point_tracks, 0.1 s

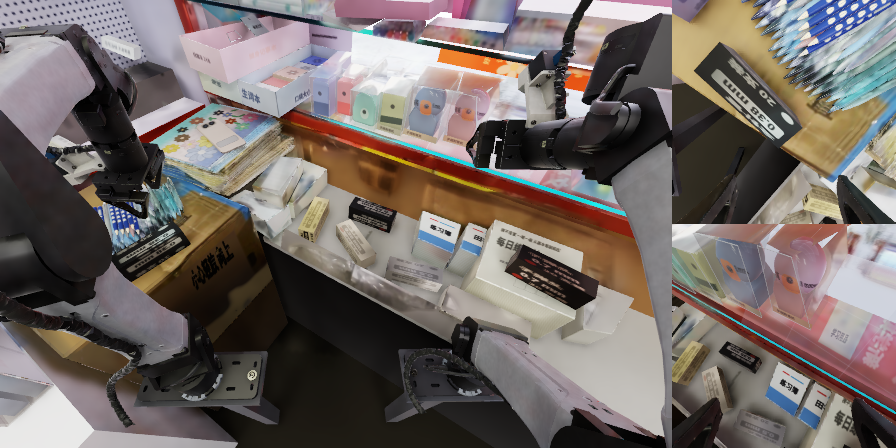R 269 -127 438, -2 -25 97, 100 0 2, 93. L -350 -48 496, -18 60 78, -10 -80 59, 71. Camera 624, 1 -65 -76
0: (561.3, 144.4, 0.322)
1: (466.0, 146.8, 0.437)
2: (534.0, 146.9, 0.439)
10: (118.1, 144.8, 0.402)
11: (155.0, 181.0, 0.523)
12: (139.4, 217.5, 0.470)

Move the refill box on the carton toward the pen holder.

10: (118.5, 162.9, 0.426)
11: (137.7, 202.1, 0.532)
12: (145.4, 232.9, 0.485)
